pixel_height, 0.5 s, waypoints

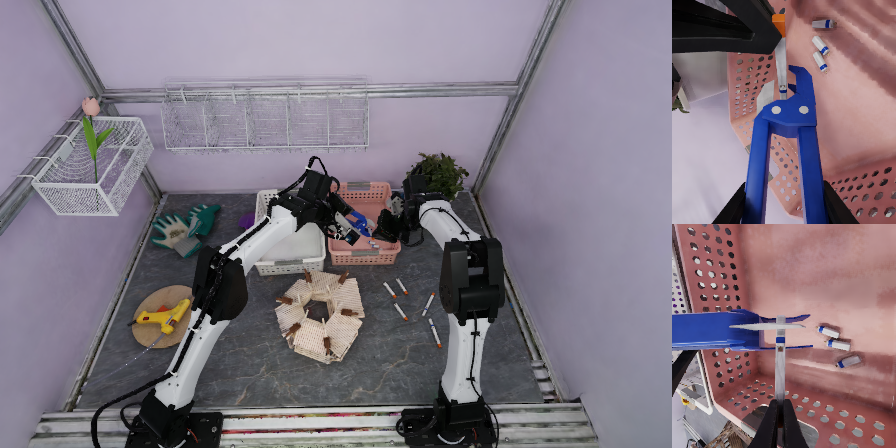R 111 777 609, -56 79 26, 80 60 -9, 6. L 27 750 663, 57 67 48, -59 74 -32, 48. Camera 874, 0 77 64, 100 0 0

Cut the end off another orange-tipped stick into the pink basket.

R375235098500500500494 L347217124498503498499
